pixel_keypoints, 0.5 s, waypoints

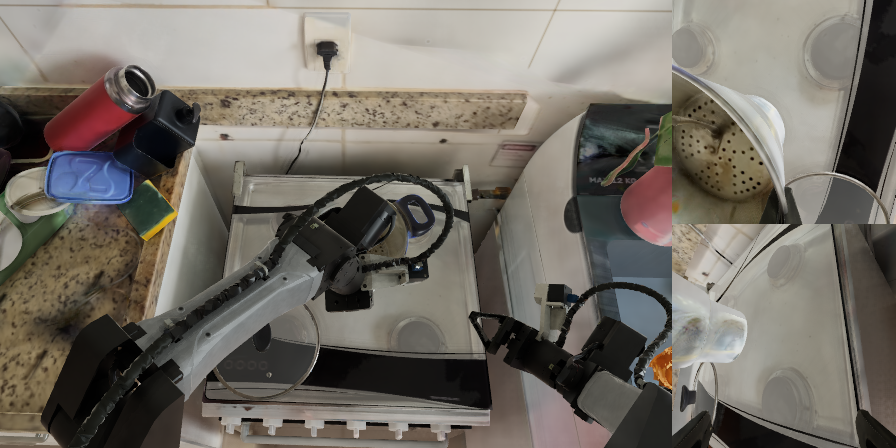R 262 170 769, -51 -33 80, 71 36 60, 93. L 36 97 728, 25 29 92, 5 95 -31, 4. Camera 779, -1 -48 -88

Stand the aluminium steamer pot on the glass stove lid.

R716712499636638499670661499 L505571502523600504522582501
